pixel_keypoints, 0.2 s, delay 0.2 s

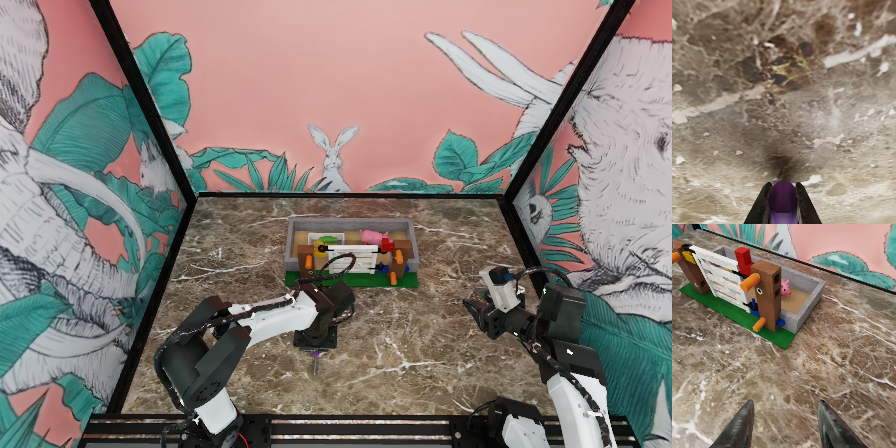R 318 171 758, -45 -25 86, 86 -40 33, 47. L -50 316 855, -3 63 78, 100 4 0, 17. Camera 884, 1 -64 -77

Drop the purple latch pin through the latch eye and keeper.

R686650500626622499649599502 L475639431485647459477646461
